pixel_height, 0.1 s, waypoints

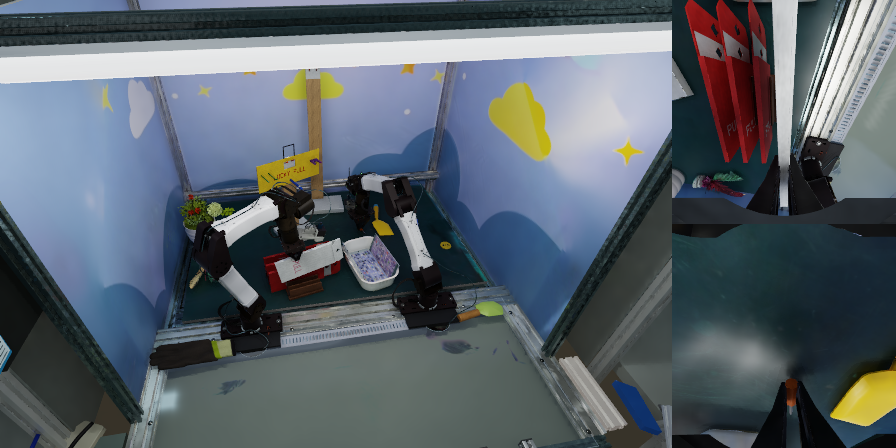R 105 1027 1269, -2 100 3, 86 0 51, 12. L -133 859 903, 11 99 6, 36 2 -93, 9. Camera 1051, 0 62 78, 100 0 0

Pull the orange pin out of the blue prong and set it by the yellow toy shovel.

R361229015497498498488 L293263164492501517491
